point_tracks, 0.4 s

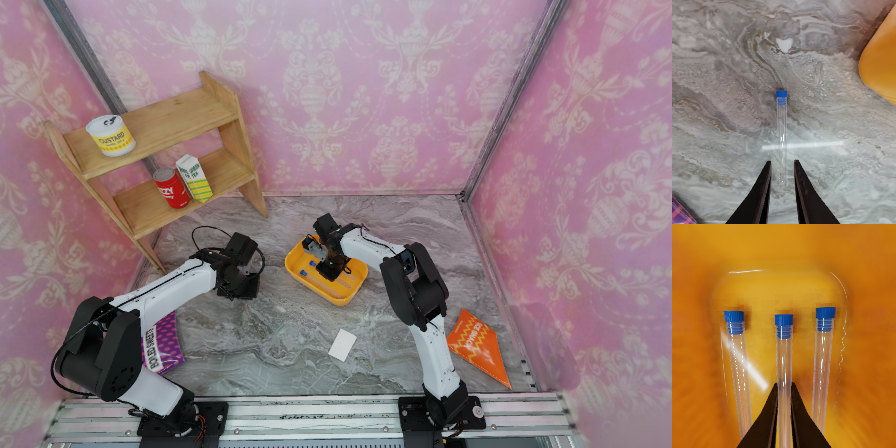R -22 155 973, -21 50 84, 58 -63 52, 12. L -254 194 880, 1 42 91, 100 4 -3, 23. Camera 870, 0 -64 -77
0: (336.8, 257.2, 0.872)
1: (325.9, 276.4, 0.965)
2: (331.9, 269.2, 0.981)
10: (234.3, 281.3, 0.771)
11: (254.8, 292.0, 0.879)
12: (239.9, 291.3, 0.880)

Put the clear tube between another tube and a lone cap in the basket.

0: (335.8, 257.0, 0.873)
1: (326.0, 274.7, 0.969)
2: (329.8, 270.2, 0.980)
10: (234.3, 281.3, 0.771)
11: (254.8, 292.0, 0.879)
12: (240.0, 291.3, 0.880)
